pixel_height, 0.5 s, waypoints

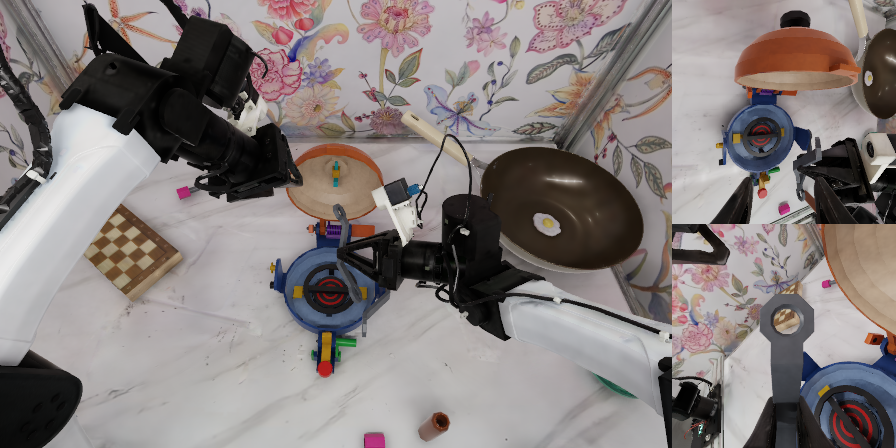R 26 519 317, -93 25 27, 37 62 69, 16. L -70 415 364, 44 84 32, 89 -46 0, 45. Camera 696, 1 81 58, 100 -1 0

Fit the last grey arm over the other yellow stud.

R317233192514504521484 L281184281500500500501
